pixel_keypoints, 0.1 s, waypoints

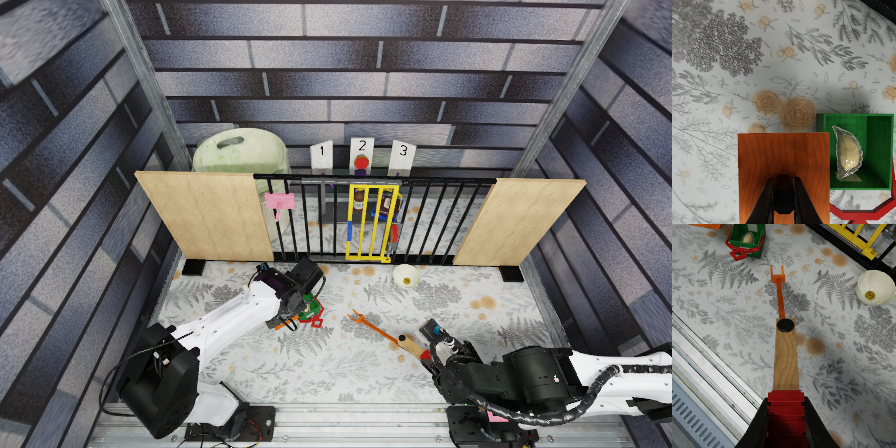R 195 282 674, -40 11 91, 75 -53 39, 23. L -145 225 847, -23 34 91, 84 -40 36, 14. Camera 886, 1 -64 -77

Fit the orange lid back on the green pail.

R638730499590708506596697493 L463609502460614499453620505
